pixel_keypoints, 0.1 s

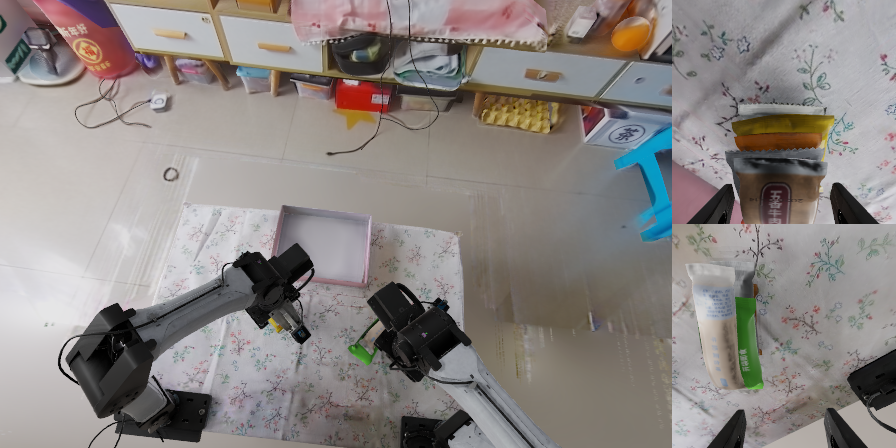R 128 260 743, -2 41 91, 73 63 -27, 54. L -142 195 860, -3 42 91, -74 60 -30, 65. Camera 920, 2 -41 -91

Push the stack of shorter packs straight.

R575682500550674499576709501 L433604499426643499456604501
